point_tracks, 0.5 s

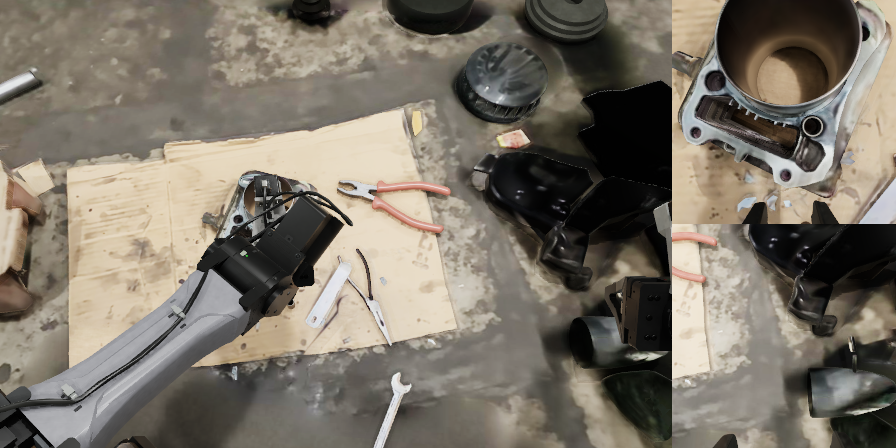R 332 77 573, -2 -13 99, 100 0 2, 49. L -89 42 749, -10 -12 99, 99 -9 9, 25. Camera 821, 0 -40 -91
0: (718.2, 329.3, 0.454)
1: (605.7, 293.8, 0.572)
2: (667.9, 293.6, 0.573)
10: (273.2, 270.3, 0.630)
11: (290.1, 251.8, 0.751)
12: (258.8, 254.8, 0.747)

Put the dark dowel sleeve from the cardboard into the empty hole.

0: (717.8, 329.4, 0.454)
1: (605.3, 293.7, 0.572)
2: (668.2, 293.7, 0.573)
10: (252.4, 313.3, 0.609)
11: (298.6, 290.8, 0.722)
12: (264.9, 279.2, 0.728)
